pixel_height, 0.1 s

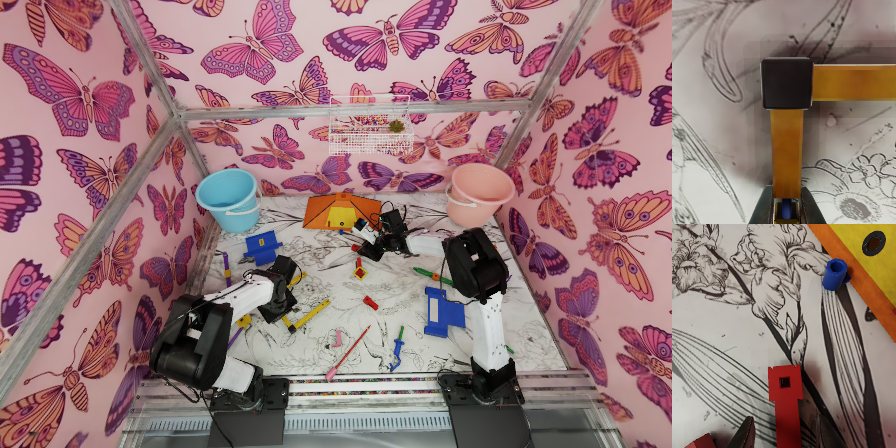R 80 846 568, -61 73 32, 51 6 86, 34. L -192 854 335, -9 99 11, 77 0 64, 14. Camera 872, -1 78 63, 100 2 0

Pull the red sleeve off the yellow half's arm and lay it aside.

R362246066491519493501 L280312018500500500486
